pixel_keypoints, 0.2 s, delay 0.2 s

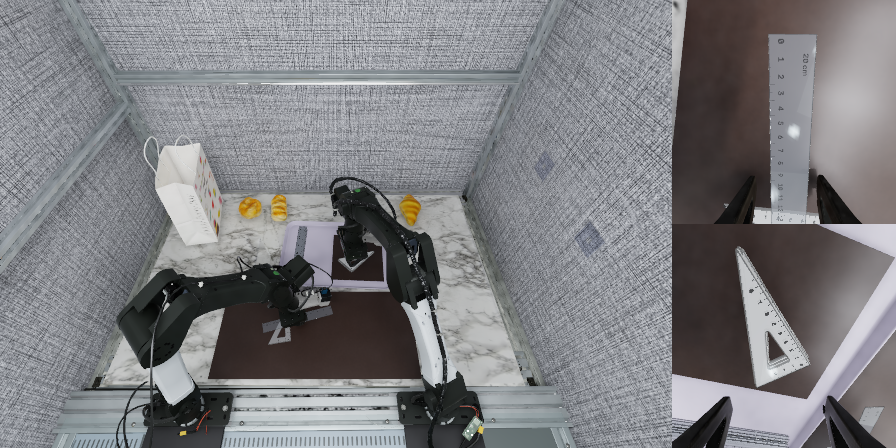R 44 97 965, -5 66 75, 25 74 -63, 69. L -108 267 888, 20 58 79, 28 74 -61, 43. Camera 876, 0 -64 -77

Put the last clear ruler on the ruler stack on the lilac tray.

R517510500510527503518565497 L449619508464650516461632498
